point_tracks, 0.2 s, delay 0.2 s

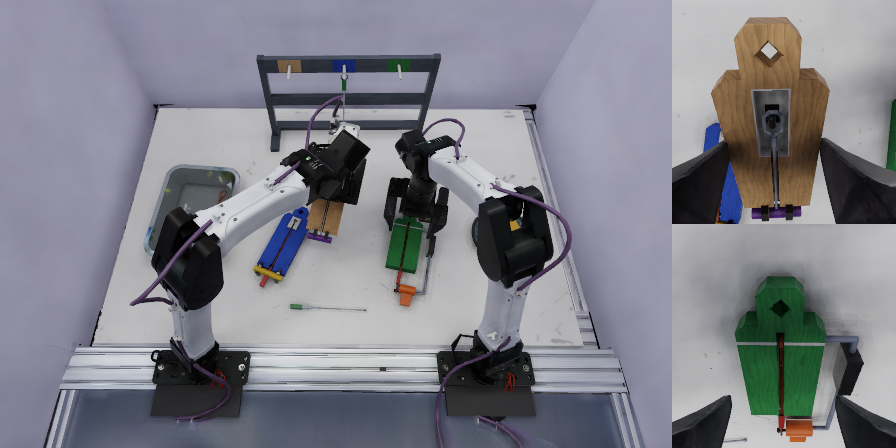R 175 9 1010, 0 45 89, 98 20 -10, 85. L -11 -80 958, 6 -21 98, 98 21 -2, 72. Camera 966, -1 -46 -89
0: (418.9, 202.6, 0.903)
1: (388.0, 223.3, 1.015)
2: (432.2, 232.2, 1.005)
10: (326.8, 195.9, 0.841)
11: (351.3, 192.7, 0.958)
12: (311.3, 184.0, 0.959)

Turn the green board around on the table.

0: (416.3, 208.7, 0.916)
1: (386.2, 228.6, 1.028)
2: (430.1, 237.9, 1.017)
10: (306.7, 179.7, 0.830)
11: (325.4, 154.1, 0.928)
12: (301.8, 151.5, 0.928)
